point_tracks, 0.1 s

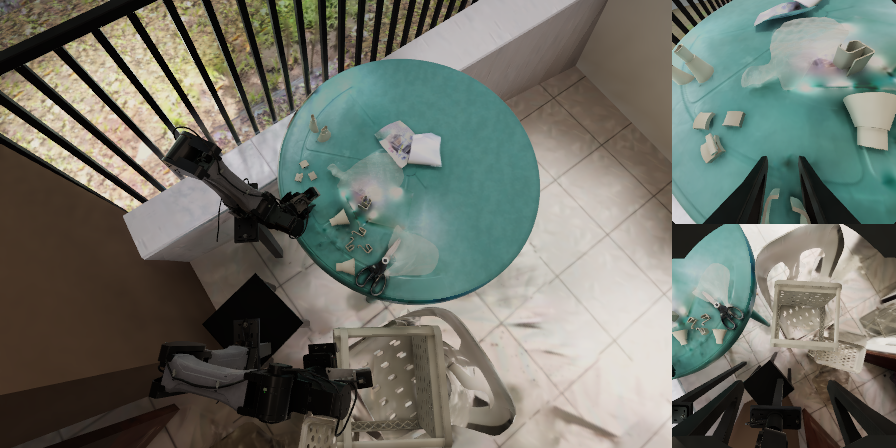R 2 337 804, 44 19 88, 10 96 -26, 92. L -91 -75 1217, 58 -34 74, 57 82 -7, 34. Camera 1180, 0 -28 -96
0: (310.1, 384.0, 0.699)
1: (334.3, 347.0, 0.818)
2: (339.4, 400.0, 0.790)
10: (285.3, 213.2, 1.129)
11: (313.9, 208.6, 1.215)
12: (305.0, 195.8, 1.219)

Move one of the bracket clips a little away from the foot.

0: (310.0, 384.0, 0.699)
1: (334.3, 347.0, 0.818)
2: (339.3, 400.0, 0.790)
10: (287.0, 215.9, 1.132)
11: (314.6, 205.9, 1.212)
12: (311.0, 201.6, 1.216)
